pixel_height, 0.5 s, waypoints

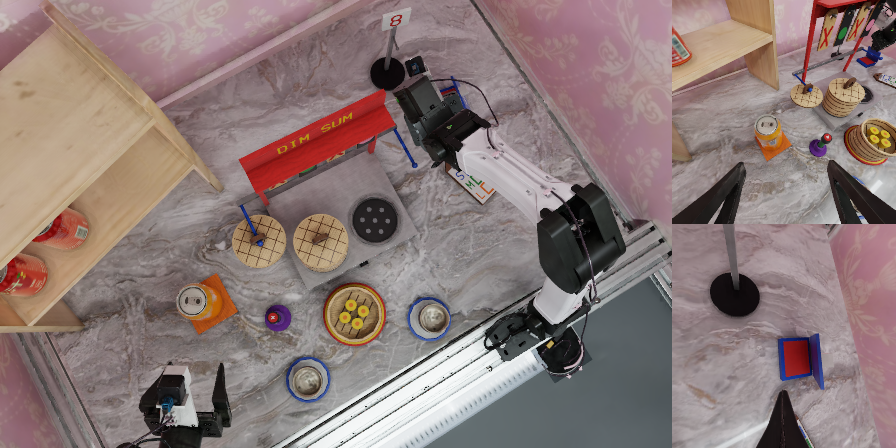R 190 1038 413, 14 80 58, 90 -35 26, 0. L -217 904 -67, 2 51 86, 100 0 -3, 76. Camera 1144, 0 98 18, 100 0 0

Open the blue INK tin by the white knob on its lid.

R446105088502508486500 L195372240500500500501
